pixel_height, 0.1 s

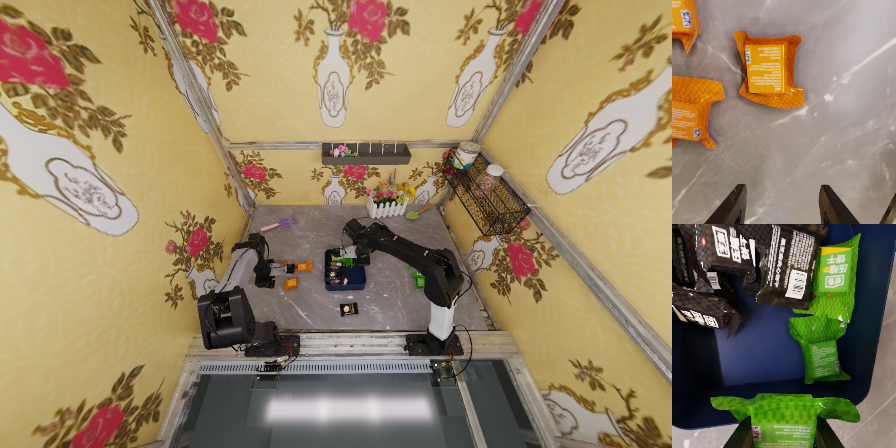R 83 772 437, -13 98 15, -1 -15 99, 31. L -278 788 352, 8 100 1, 14 0 -99, 49. Camera 882, -1 77 64, 100 1 0

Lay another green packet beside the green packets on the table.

R359260116500500500499 L272281094500500500501
